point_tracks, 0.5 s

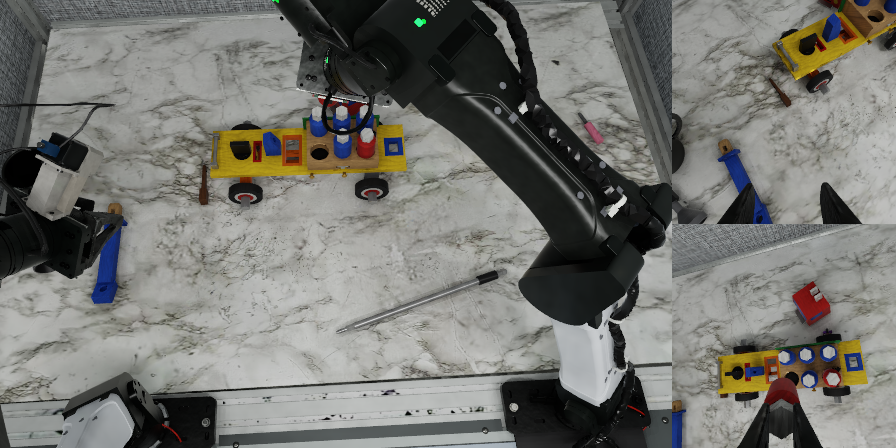R 3 -184 607, -14 -25 96, 97 15 18, 16. L -292 -11 633, 32 -26 91, 88 43 -19, 43. Camera 790, -1 -38 -93
0: (355.9, 64.8, 0.492)
1: (323.4, 66.3, 0.604)
2: (353.1, 72.4, 0.610)
10: (14.1, 243.9, 0.524)
11: (121.0, 226.3, 0.627)
12: (80.6, 204.8, 0.639)

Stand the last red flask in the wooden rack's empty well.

0: (325.8, 91.6, 0.544)
1: (312.0, 95.9, 0.660)
2: (327.4, 97.1, 0.662)
10: (14.3, 243.8, 0.524)
11: (121.0, 226.3, 0.627)
12: (80.7, 204.9, 0.639)
